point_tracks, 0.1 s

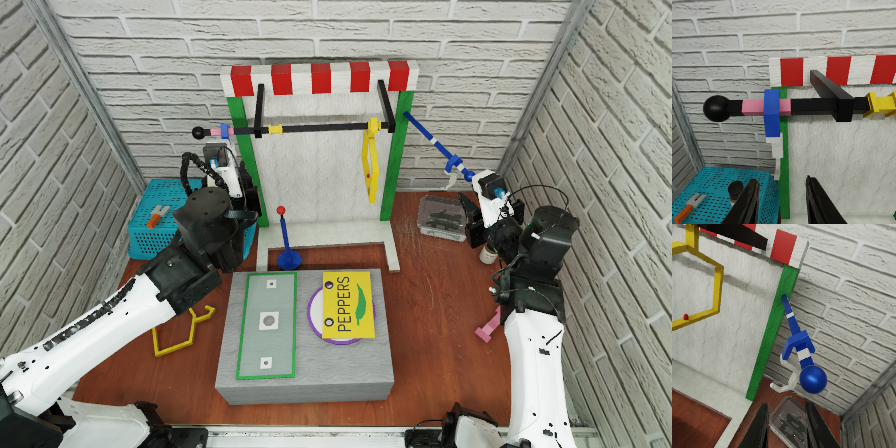R 254 -55 704, -32 -69 65, 89 -45 -5, 25. L -186 -98 665, -10 -78 62, 99 -6 9, 32. Camera 903, 1 -62 -78
0: (509.1, 240.4, 0.626)
1: (459.2, 200.2, 0.705)
2: (480.7, 189.3, 0.702)
10: (227.3, 221.3, 0.591)
11: (247.0, 168.7, 0.668)
12: (217.7, 170.1, 0.663)

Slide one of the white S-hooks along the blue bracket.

0: (507.5, 239.0, 0.617)
1: (457.2, 202.5, 0.704)
2: (479.2, 190.5, 0.700)
10: (218.4, 216.1, 0.585)
11: (241.9, 164.0, 0.662)
12: (212.0, 165.3, 0.659)
